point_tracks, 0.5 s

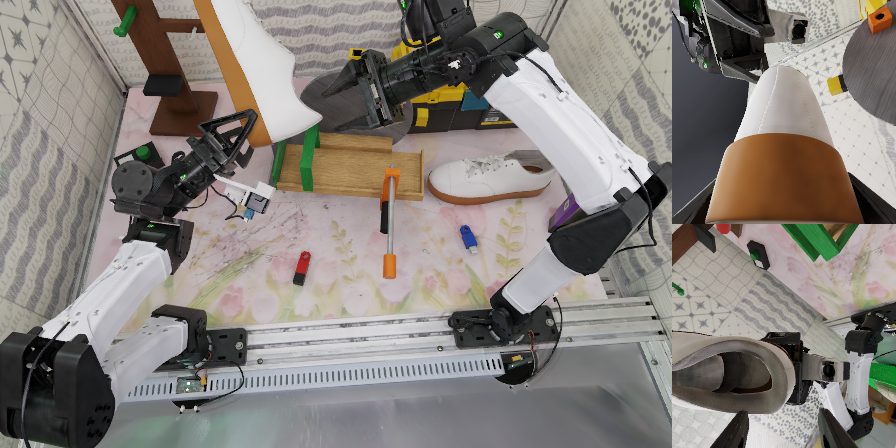R 1 -171 618, -84 24 49, 33 94 12, 50. L -130 -154 636, 76 -65 0, -4 -5 100, 78. Camera 833, -2 -48 -88
0: (410.7, 77.1, 0.559)
1: (328.7, 87.2, 0.613)
2: (344.2, 132.3, 0.622)
10: (193.4, 174.9, 0.636)
11: (256.8, 130.0, 0.685)
12: (246.7, 117.6, 0.587)

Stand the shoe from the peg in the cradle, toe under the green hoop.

0: (405.3, 76.6, 0.560)
1: (323.5, 84.4, 0.613)
2: (337.6, 129.8, 0.621)
10: (193.3, 174.8, 0.636)
11: (254.8, 127.6, 0.665)
12: (248.9, 120.3, 0.608)
